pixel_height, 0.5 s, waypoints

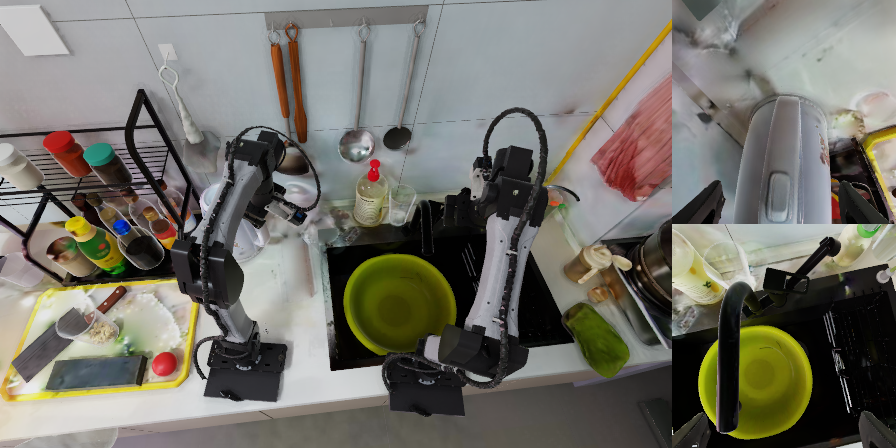R 302 629 444, 5 87 49, 100 0 -10, 93. L -179 722 512, -10 99 12, -44 6 -90, 72. Camera 957, 1 83 56, 100 -1 0

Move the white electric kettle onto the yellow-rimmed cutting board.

R468216328 L249217180493500506490
